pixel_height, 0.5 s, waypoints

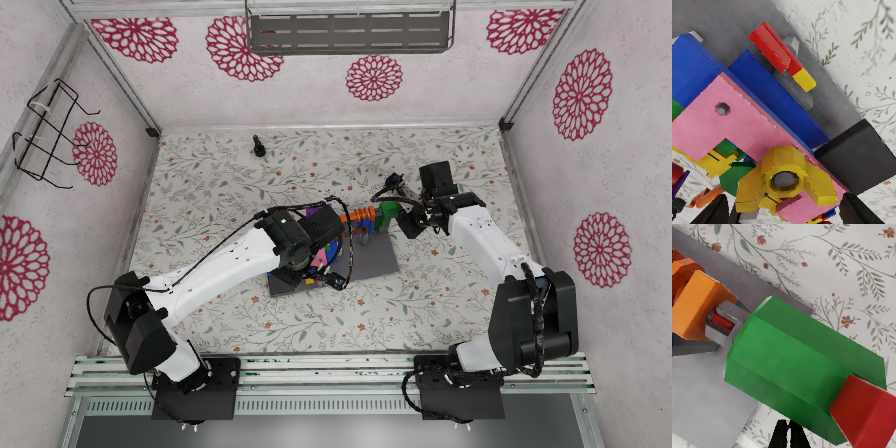R 155 787 397, -32 88 36, 74 0 67, 0. L -102 756 272, -9 97 22, -50 15 -86, 63. Camera 905, -1 90 44, 100 2 0

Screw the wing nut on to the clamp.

R402218119500501500500 L293251198503475490488
